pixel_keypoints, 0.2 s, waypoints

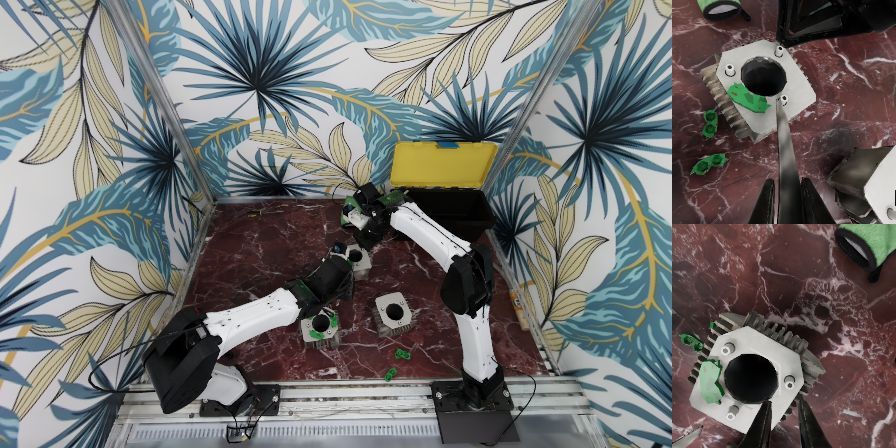R 90 63 899, -19 45 87, 73 -53 43, 19. L 33 161 819, 42 -3 91, 91 11 -41, 17. Camera 880, 1 -62 -78

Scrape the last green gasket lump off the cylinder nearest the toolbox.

R539505505523536502533523506 L493597500514583504508581496
